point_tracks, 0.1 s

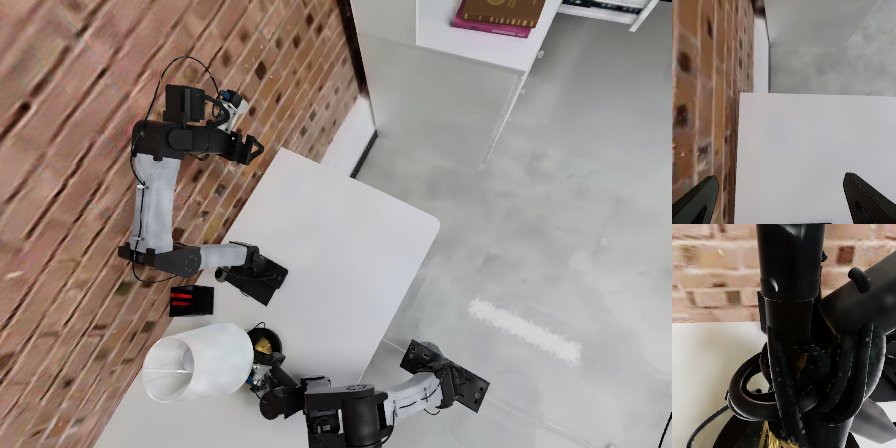R -240 354 867, -78 -43 45, 53 -84 11, 23. L -228 -204 802, 44 -17 88, 85 40 -35, 92. Camera 943, -24 -27 -93
0: (278.9, 382.3, 0.812)
1: (243.8, 360.6, 0.864)
2: (252.6, 346.5, 0.869)
10: (208.4, 140.5, 0.696)
11: (263.1, 150.5, 0.783)
12: (229.8, 136.7, 0.822)

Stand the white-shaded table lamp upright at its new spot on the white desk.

0: (281.1, 382.5, 0.831)
1: (248.7, 358.5, 0.884)
2: (252.4, 352.0, 0.887)
10: (208.4, 140.4, 0.696)
11: (263.1, 150.5, 0.783)
12: (229.8, 136.6, 0.821)
